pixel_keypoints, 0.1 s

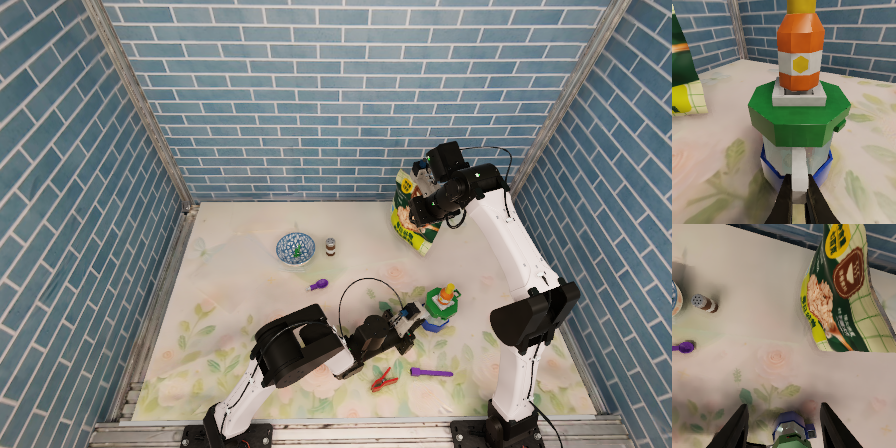R 212 -21 856, -17 23 96, 94 -25 22, 49. L 218 249 897, 85 -25 46, 49 68 -55, 10. Camera 916, 1 -63 -77

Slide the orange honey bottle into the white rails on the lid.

R607467500571493499598482501 L547671508585648512580639506
